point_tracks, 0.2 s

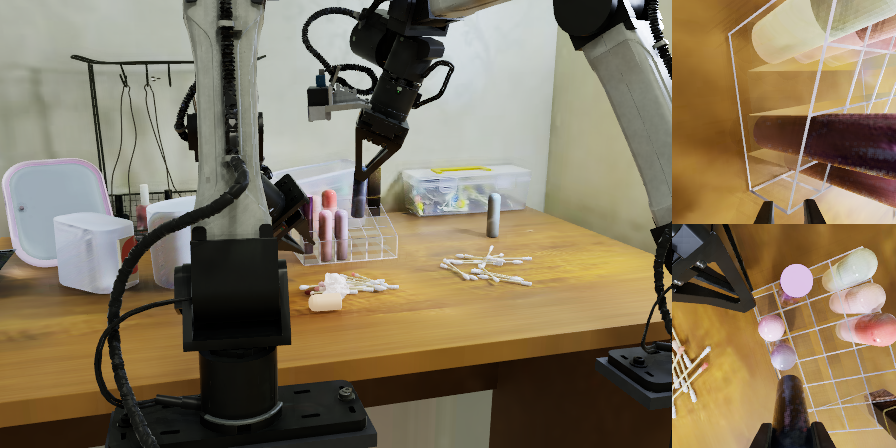R 38 -77 936, -37 87 31, 5 -32 95, 19. L -47 26 929, 50 53 68, 76 -65 -6, 15. Camera 292, 0 -97 -25
0: (395.9, 92.2, 0.899)
1: (362.1, 173.8, 0.918)
2: (362.3, 167.2, 0.955)
10: (253.3, 195.6, 0.847)
11: (312.5, 234.5, 0.928)
12: (293.7, 250.6, 0.930)

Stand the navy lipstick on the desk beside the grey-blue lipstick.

0: (412.9, 92.6, 0.915)
1: (381.4, 173.4, 0.933)
2: (381.9, 168.4, 0.967)
10: (253.2, 195.5, 0.847)
11: (312.0, 234.9, 0.928)
12: (294.1, 250.2, 0.930)
